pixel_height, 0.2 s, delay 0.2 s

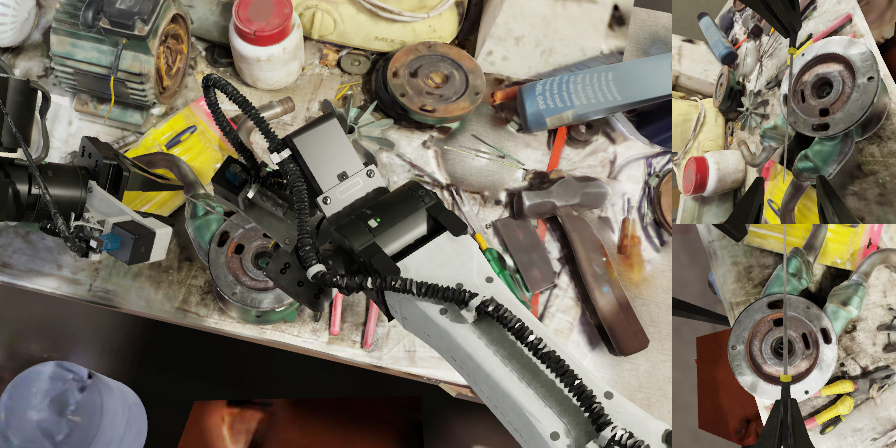R -43 668 240, -38 89 25, 52 -2 85, 5. L -173 665 292, 77 61 18, -31 61 -73, 37. Camera 806, 0 93 38, 100 0 0

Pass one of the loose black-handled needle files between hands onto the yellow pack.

R276243149499484505495 L183208137502503496499
